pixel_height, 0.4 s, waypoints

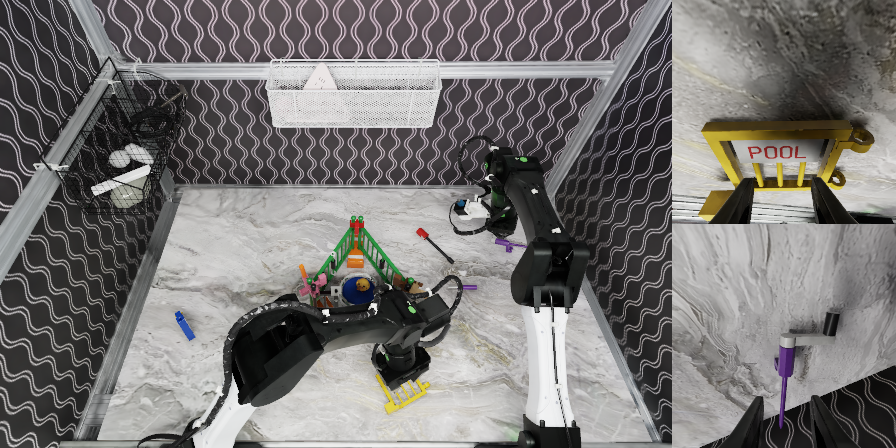R 419 806 636, 29 95 11, 38 -21 90, 34. L 136 863 275, 16 97 -21, 89 -5 45, 44. Camera 891, -1 78 63, 100 1 0

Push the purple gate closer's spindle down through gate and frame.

R502230085500500500501 L404387016499500501501
